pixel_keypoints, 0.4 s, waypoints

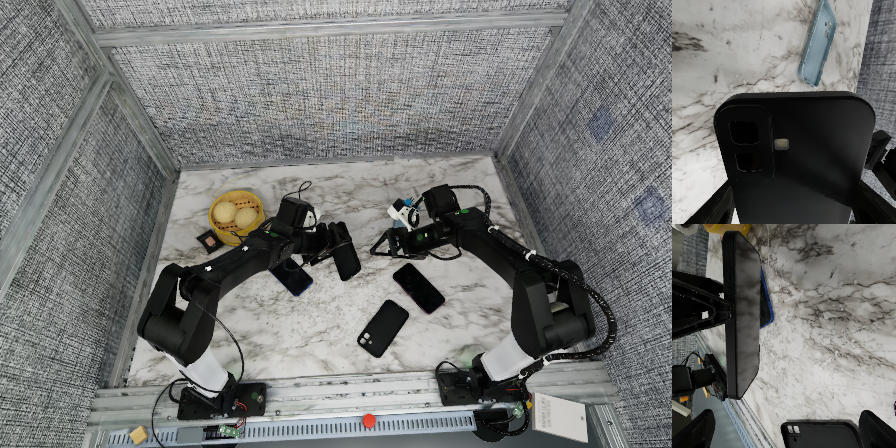R 124 72 882, -74 33 58, 65 14 75, 94. L 6 58 917, 73 11 68, 62 -53 -58, 74. Camera 921, -3 -55 -83

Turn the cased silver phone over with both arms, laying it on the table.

R593521489545565506570536506 L481523519515535555490554516
